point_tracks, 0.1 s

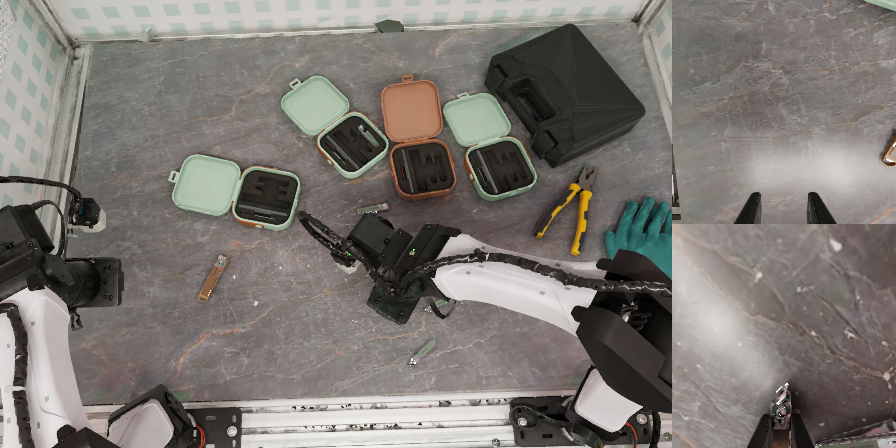R 89 117 880, -8 31 95, 52 -80 31, 12. L -340 83 812, 1 5 100, 100 -3 -1, 28. Camera 880, -2 -37 -93
0: (406.3, 280.5, 0.766)
1: (386.3, 304.8, 0.875)
2: (395.9, 288.2, 0.885)
10: (68.3, 284.7, 0.692)
11: (124.5, 279.0, 0.812)
12: (92.5, 279.9, 0.812)

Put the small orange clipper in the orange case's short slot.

0: (411.0, 266.6, 0.721)
1: (389.7, 289.7, 0.832)
2: (396.4, 278.9, 0.838)
10: (68.3, 284.7, 0.692)
11: (124.4, 279.0, 0.812)
12: (92.6, 279.8, 0.812)
